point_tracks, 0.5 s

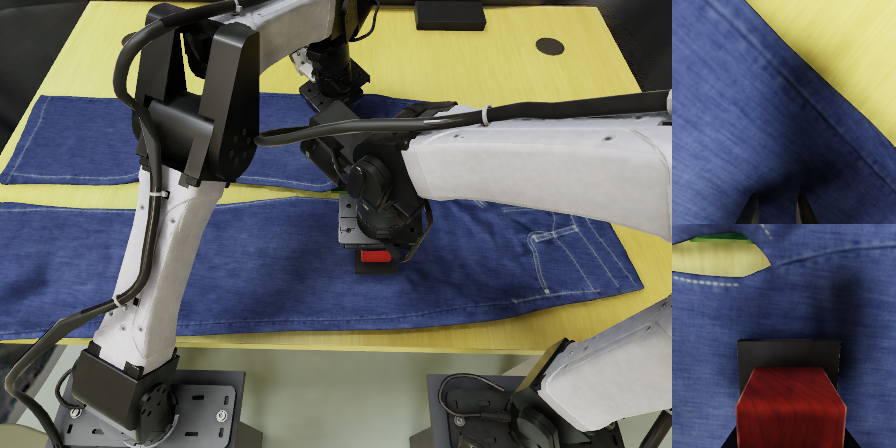R 56 19 578, 4 29 96, 100 -1 -4, 43. L 5 -195 731, 9 31 95, 77 -63 13, 21. Camera 558, 0 -52 -86
0: (381.0, 210.2, 0.463)
1: (353.5, 237.5, 0.579)
2: (398.0, 237.0, 0.577)
10: (332.0, 70.1, 0.617)
11: (347.6, 108.0, 0.733)
12: (330.1, 121.6, 0.728)

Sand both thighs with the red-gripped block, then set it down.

0: (390.3, 293.9, 0.428)
1: (378.3, 313.7, 0.539)
2: (393.5, 313.5, 0.538)
10: (331.2, 75.7, 0.625)
11: (346.3, 114.0, 0.740)
12: (329.3, 127.0, 0.734)
